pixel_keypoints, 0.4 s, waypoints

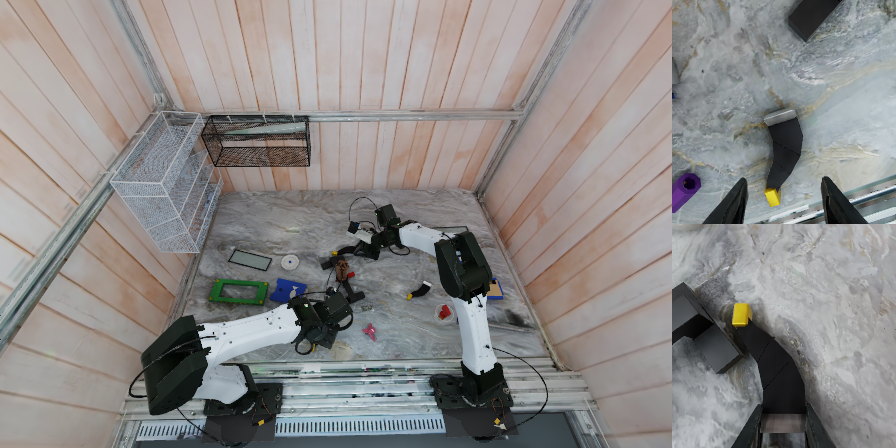R 79 96 1032, -64 34 69, 29 -72 62, 28. L -42 310 810, 8 42 90, 93 30 -23, 52. Camera 880, 0 -63 -78

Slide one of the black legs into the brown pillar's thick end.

R558509439530536444531523437 L479655500496667501475654499
